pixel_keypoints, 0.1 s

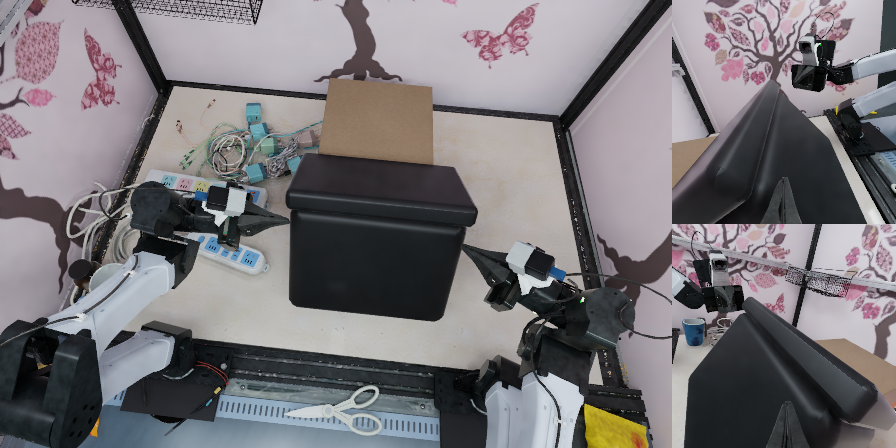R 207 42 608, -82 -53 22, 57 -80 18, 0. L -88 -5 632, 100 6 -5, -8 96 -27, 0. Camera 841, 2 -46 -89

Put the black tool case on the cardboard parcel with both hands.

R705609498630548501637534502 L371489499444505501445487501
